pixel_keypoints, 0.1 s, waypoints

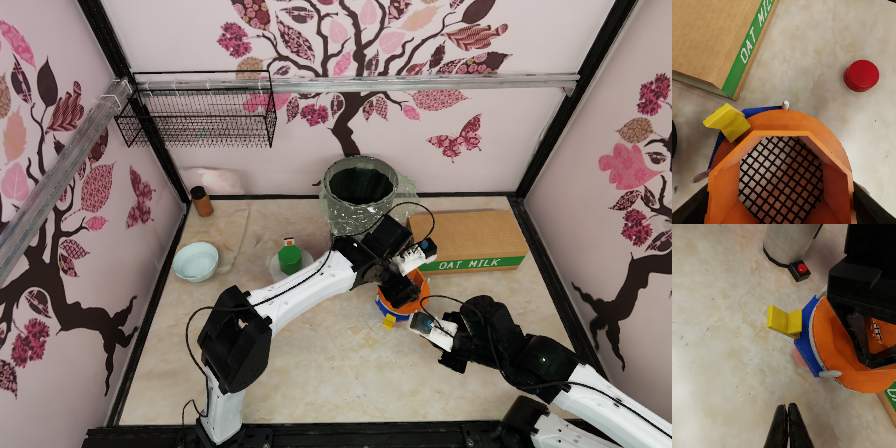R 192 235 762, -53 9 84, 37 -87 32, 0. L 161 137 832, 56 34 76, 38 70 -60, 80. Camera 905, -1 -65 -76

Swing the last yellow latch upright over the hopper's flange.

R609723493574675511577663499 L545572505574606520561577490
